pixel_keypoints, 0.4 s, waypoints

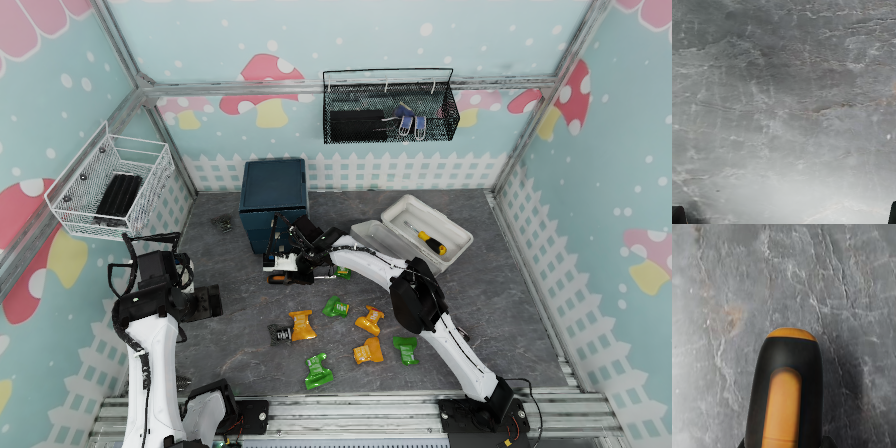R -143 159 939, -60 53 60, -13 -81 58, 25. L -327 196 753, -9 26 96, 97 -19 15, 92. Camera 883, 0 -63 -78

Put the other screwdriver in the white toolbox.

R522504375492539399493531387 L343623500388616501335633499
